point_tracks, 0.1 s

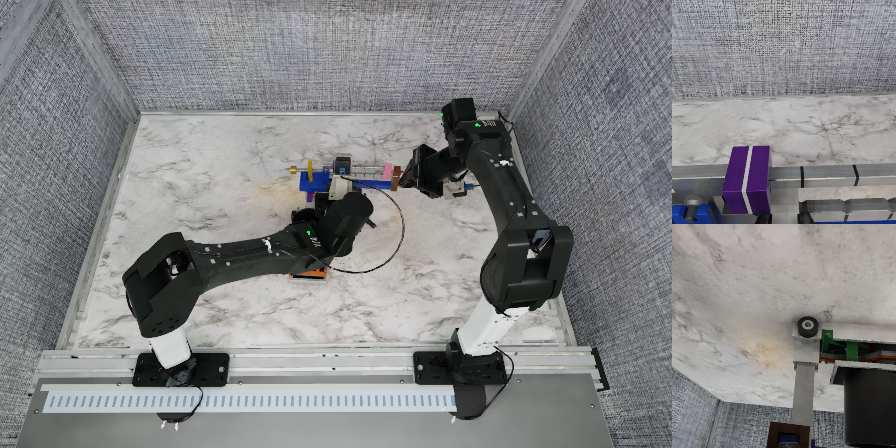R 151 -90 889, -54 24 80, -13 92 -37, 0. L 13 -97 858, 6 -73 68, 100 6 -2, 12. Camera 923, 2 -48 -87
0: (444.5, 164.1, 0.792)
1: (403.9, 179.8, 0.892)
2: (403.3, 187.7, 0.885)
10: (339.1, 219.5, 0.777)
11: (349.5, 179.6, 0.858)
12: (334.7, 178.7, 0.858)

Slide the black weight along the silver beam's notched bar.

10: (342.3, 219.4, 0.778)
11: (351.3, 179.1, 0.858)
12: (337.9, 178.4, 0.859)
